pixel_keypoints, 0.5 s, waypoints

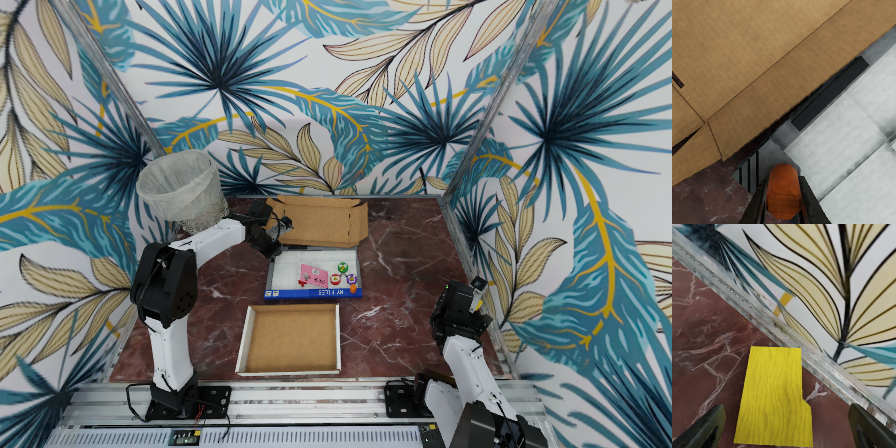R 396 245 733, 69 1 72, 63 48 -61, 89. L -216 96 892, 22 39 89, 73 54 -42, 20. Camera 798, 1 -62 -78

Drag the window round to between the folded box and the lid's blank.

R618638500614603503652644496 L401527487422548491418543482
